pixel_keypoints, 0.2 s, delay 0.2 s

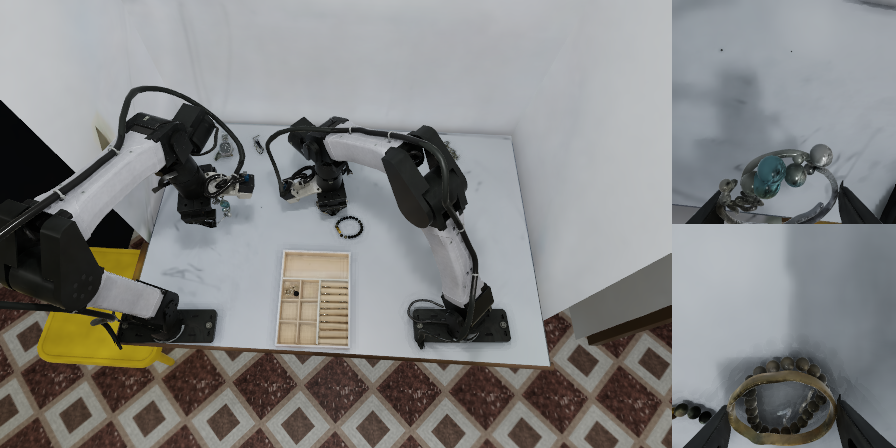R -15 -58 986, 0 43 90, -19 -89 42, 63. L -264 -32 848, 10 45 89, 12 88 -46, 68. Camera 872, 0 -46 -89

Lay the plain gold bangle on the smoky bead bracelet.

R495426500499493495492439505 L352431500376503502377454498
